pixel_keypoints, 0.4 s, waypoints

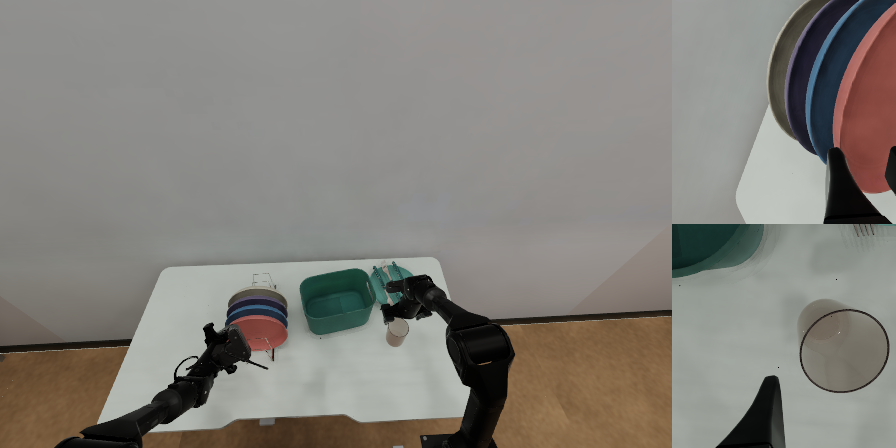R 207 300 964, -3 64 77, 98 -13 15, 95. L -293 306 862, 8 -24 97, 38 90 19, 27. Camera 1056, 2 -70 -72

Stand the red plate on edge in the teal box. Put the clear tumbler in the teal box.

R569636562546658564576658550 L387682573408652562402636564
